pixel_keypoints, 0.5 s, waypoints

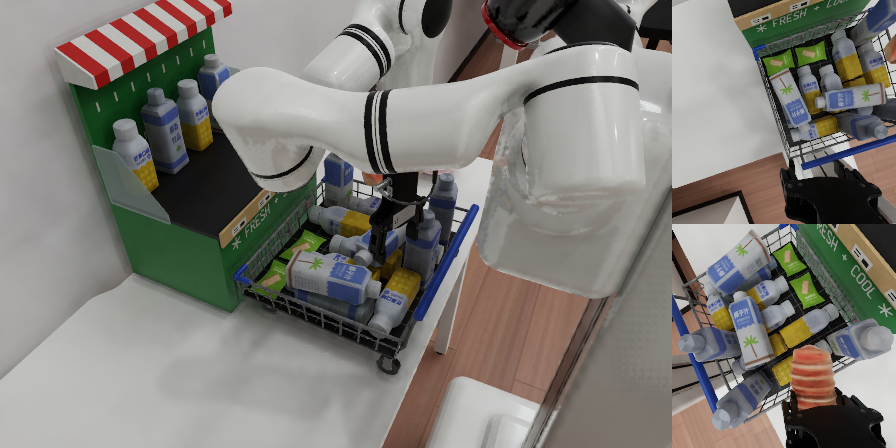R 114 -121 1061, 3 85 53, -59 -41 69, 56. L 85 25 768, 2 77 63, 72 -45 53, 62. Camera 783, 0 -76 -65

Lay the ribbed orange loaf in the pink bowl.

R616273624604362622589340615 L564421500
